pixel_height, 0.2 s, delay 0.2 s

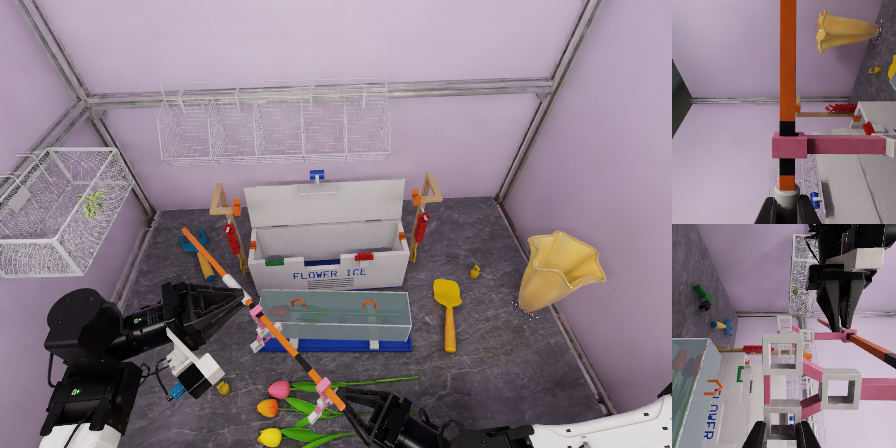R 8 549 147, -85 0 52, 0 -100 1, 20. L -153 458 261, 92 -1 39, 0 100 2, 14. Camera 809, -1 74 67, 100 1 0

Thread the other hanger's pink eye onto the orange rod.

R337393261500499501480 L237299351500500500486
